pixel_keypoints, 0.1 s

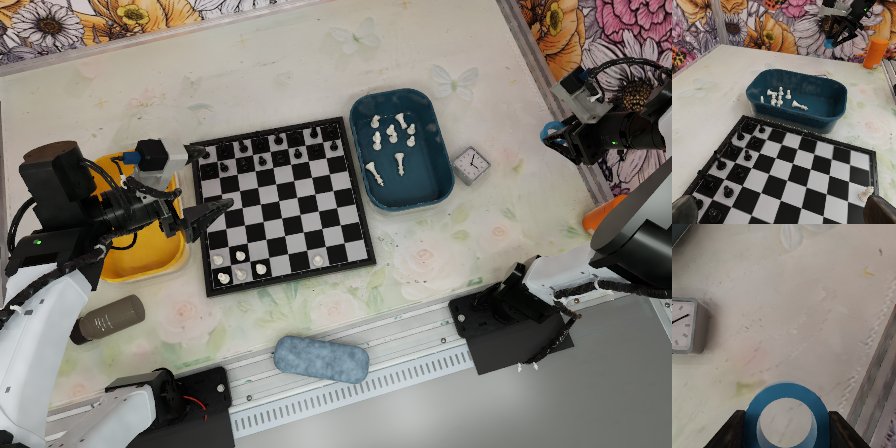R 400 -163 773, -36 -16 92, 74 -65 18, 47. L -180 -66 620, 83 -37 41, 50 82 -28, 91. Camera 792, 0 -29 -96

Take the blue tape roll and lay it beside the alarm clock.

R784363501715372504723361495 L291476500394480499360385501
